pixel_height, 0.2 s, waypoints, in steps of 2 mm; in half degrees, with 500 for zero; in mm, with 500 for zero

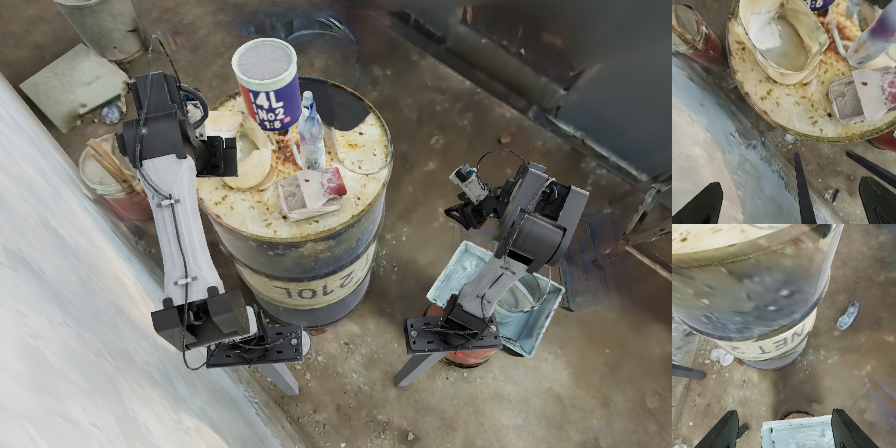R 300 910 533, -54 70 46, 67 3 74, 60. L -245 628 459, -4 88 48, 100 1 6, 92. Camera 1816, 0 89 47, 100 1 0

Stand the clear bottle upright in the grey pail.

R441195469498505502501 L206163594
